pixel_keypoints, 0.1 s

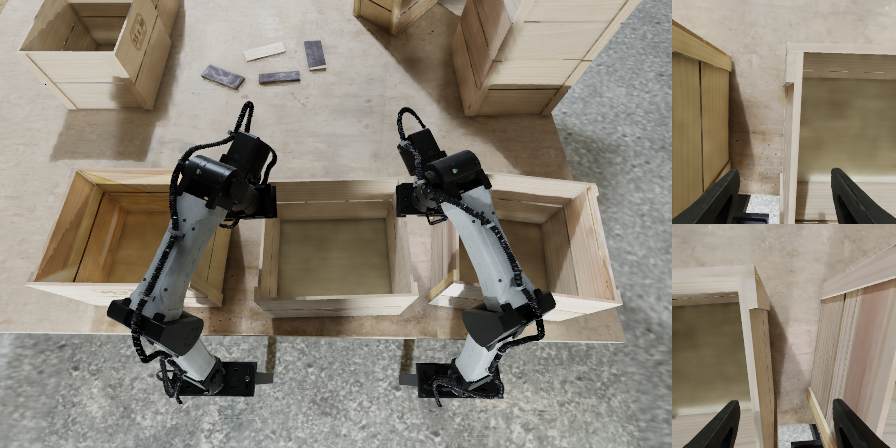R 186 -39 771, 7 14 99, 100 0 -7, 66. L -178 -35 762, 0 12 99, 100 -6 1, 65. Camera 952, 0 -41 -91

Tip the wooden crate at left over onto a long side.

R587457499552478491592477505 L409463503446481499405484503
